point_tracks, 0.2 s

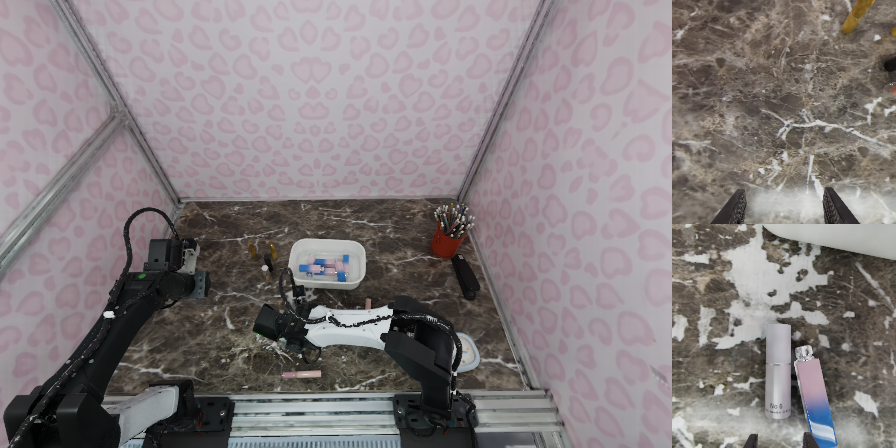R -90 295 826, -5 27 96, 99 -9 8, 27. L -375 166 817, -2 19 98, 100 -3 3, 49. Camera 885, 1 -64 -77
0: (300.9, 334.5, 0.711)
1: (295.1, 331.7, 0.824)
2: (312.1, 329.7, 0.828)
10: (177.0, 285.1, 0.699)
11: (211.7, 284.1, 0.818)
12: (186.3, 285.0, 0.816)

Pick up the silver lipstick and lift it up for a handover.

0: (298.7, 332.3, 0.727)
1: (293.7, 330.5, 0.841)
2: (310.4, 328.4, 0.844)
10: (177.0, 285.1, 0.699)
11: (211.8, 284.2, 0.818)
12: (186.2, 285.0, 0.816)
